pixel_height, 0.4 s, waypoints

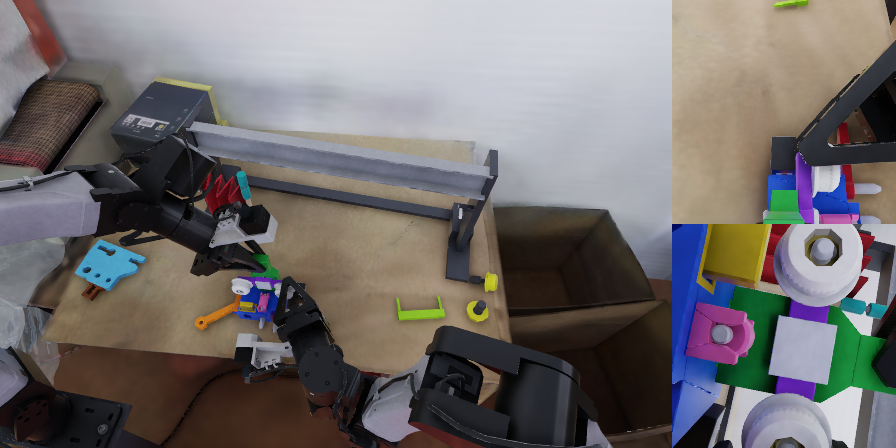R -70 611 304, -34 5 94, -21 -98 -3, 42. L -121 565 330, 71 70 -7, -12 3 -99, 14. Camera 673, 0 81 58, 100 0 0

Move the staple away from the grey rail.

R294307063500498501501 L252264110498501503514
